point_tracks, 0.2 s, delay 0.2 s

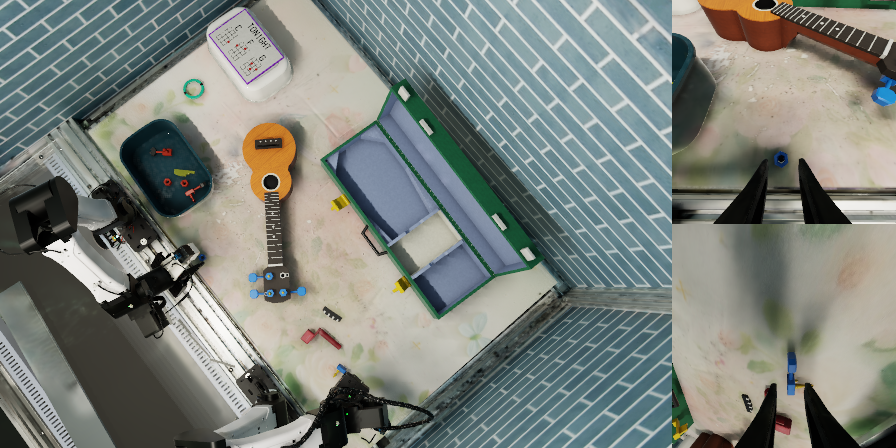R 37 383 1178, 19 -8 98, -56 81 17, 27. L -349 90 1218, 57 -37 74, 64 76 -11, 31. Camera 1269, 0 -13 -99
0: (342.8, 405.3, 1.060)
1: (357.0, 375.8, 1.173)
2: (345.9, 390.6, 1.182)
10: (155.1, 282.3, 1.130)
11: (201.8, 268.2, 1.216)
12: (189.3, 252.3, 1.221)

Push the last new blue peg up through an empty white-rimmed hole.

0: (343.4, 405.2, 1.058)
1: (357.7, 375.8, 1.171)
2: (346.7, 390.2, 1.180)
10: (154.9, 282.3, 1.130)
11: (201.2, 268.2, 1.217)
12: (188.6, 252.3, 1.222)
